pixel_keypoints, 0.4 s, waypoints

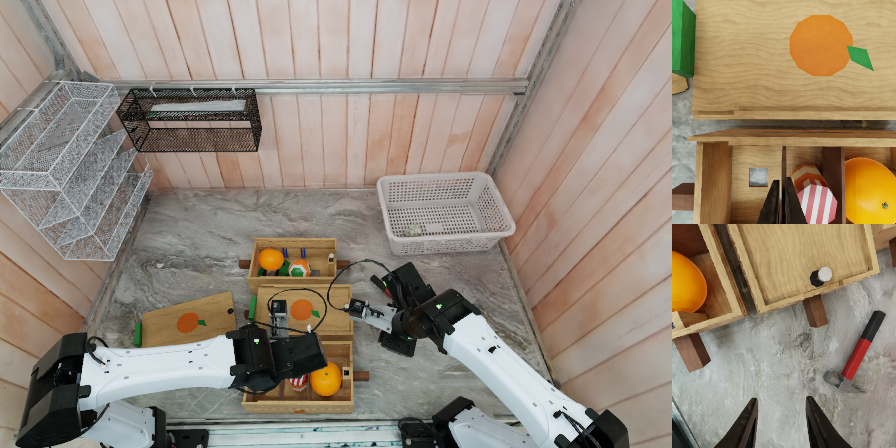R 111 235 779, -25 39 88, 31 -83 46, 35. L -115 279 771, 0 19 98, 100 0 0, 2. Camera 882, 0 -63 -77

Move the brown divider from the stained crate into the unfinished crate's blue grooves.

R575647501547681498554640502 L441710505453693504446693504
